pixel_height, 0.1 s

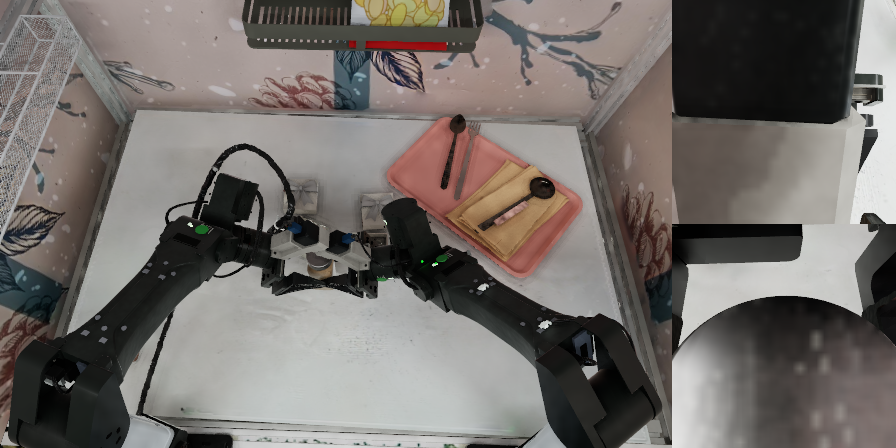R -24 745 270, -89 45 4, 6 2 100, 44. L -34 704 268, 86 51 -3, -3 -1 -100, 71. Camera 882, -1 90 44, 100 1 0

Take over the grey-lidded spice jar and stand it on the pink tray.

R339265150502505502494 L302262193499497500501
